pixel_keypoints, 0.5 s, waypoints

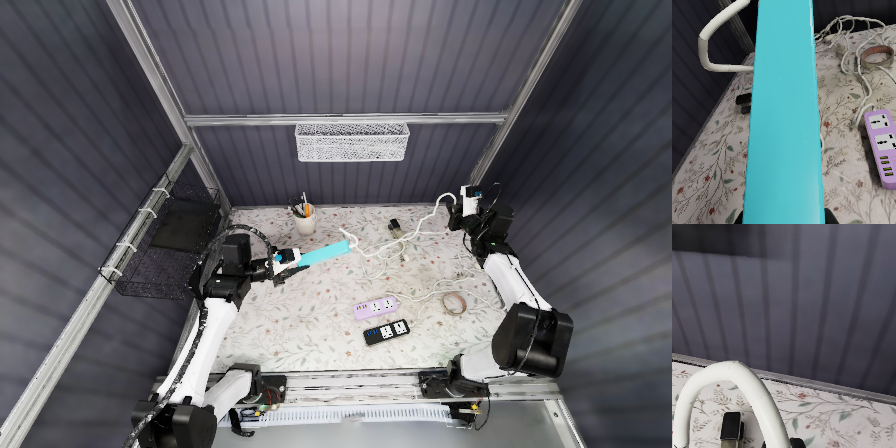R 388 -62 838, -25 -59 77, 96 -21 16, 7. L -94 106 705, 87 -11 48, 28 92 -28, 30. Camera 912, -1 -63 -78

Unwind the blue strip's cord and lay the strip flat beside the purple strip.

R692443300663395284669394281 L433584455468568515466559499
